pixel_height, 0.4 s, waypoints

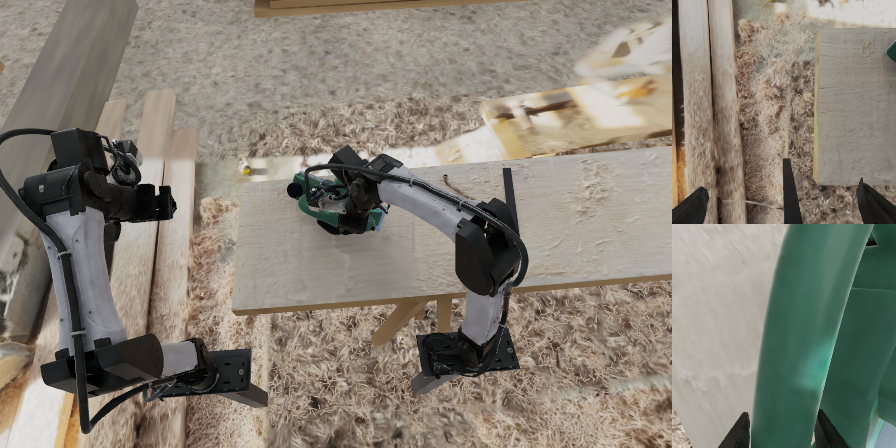R 8 806 462, -26 96 10, 20 -5 98, 37. L -387 624 400, -2 89 46, 100 -2 8, 92. Camera 932, -2 87 50, 100 2 0

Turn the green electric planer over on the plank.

R338226147471506526463 L148208309
